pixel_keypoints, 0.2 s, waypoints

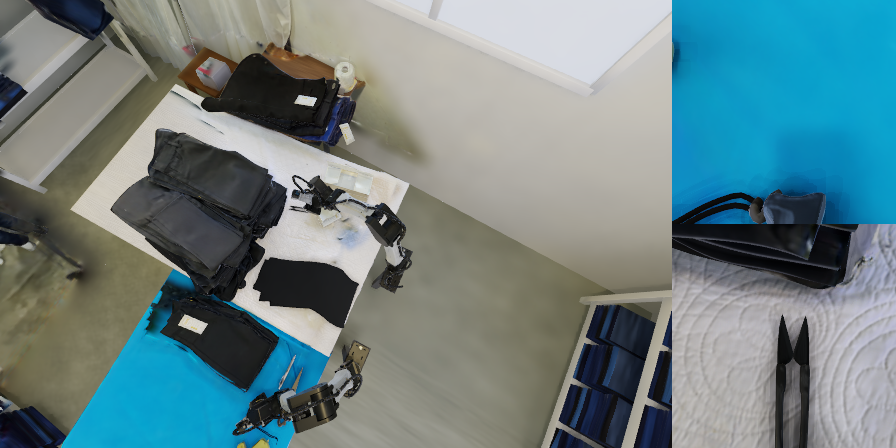R -140 -85 1356, -64 12 76, 16 -95 28, 35. L -329 758 1196, -62 58 52, -55 -80 24, 13. Camera 1364, 0 -29 -96

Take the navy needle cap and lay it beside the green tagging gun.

R484466505468481507470464507 L433772500415775502421793498
